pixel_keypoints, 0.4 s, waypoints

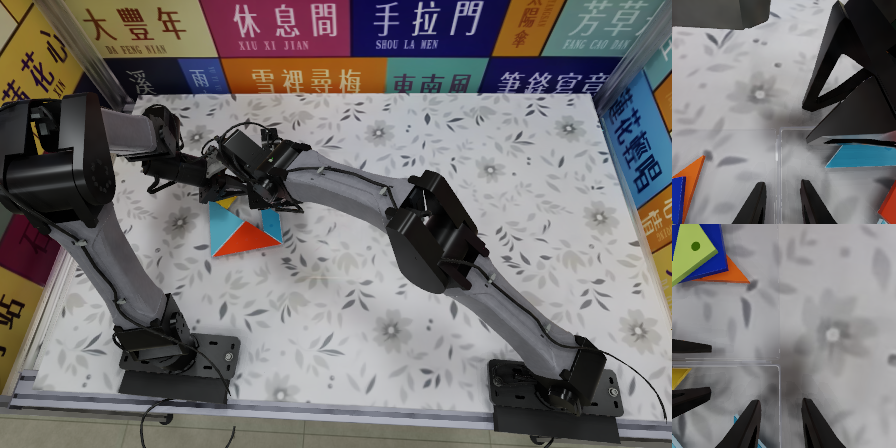R -123 -65 831, -12 -1 99, 98 -12 12, 32. L -188 -82 839, 78 17 60, 18 86 -47, 28. Camera 726, -4 -46 -89

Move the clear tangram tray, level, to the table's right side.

R439450507430458507452454506 L355425516413461514411430516
